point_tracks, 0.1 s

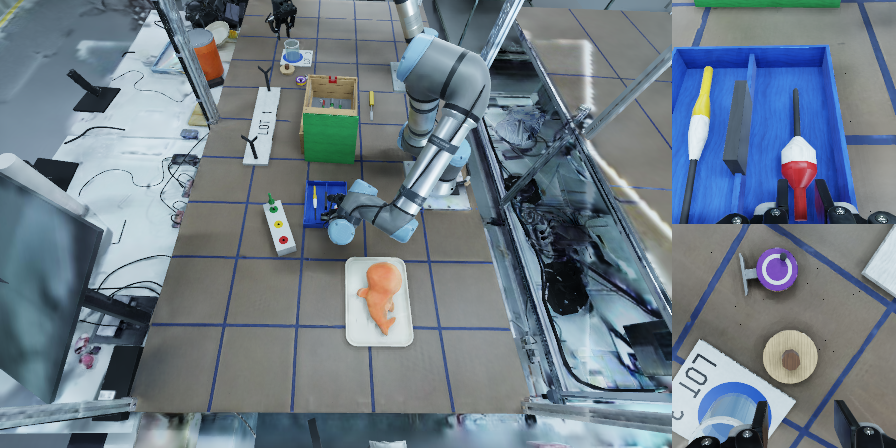R -263 -938 1452, -4 49 87, -83 47 -30, 46. L 7 -41 1136, -3 -22 98, 100 1 3, 21. Camera 1014, 3 -48 -87
0: (280.4, 9.2, 1.347)
1: (289.3, 34.6, 1.462)
2: (277.6, 38.2, 1.442)
10: (339.0, 219.8, 1.018)
11: (343.1, 213.7, 1.136)
12: (332.6, 213.5, 1.135)

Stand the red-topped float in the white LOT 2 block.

10: (339.0, 220.8, 1.024)
11: (343.0, 214.5, 1.142)
12: (332.6, 214.3, 1.140)
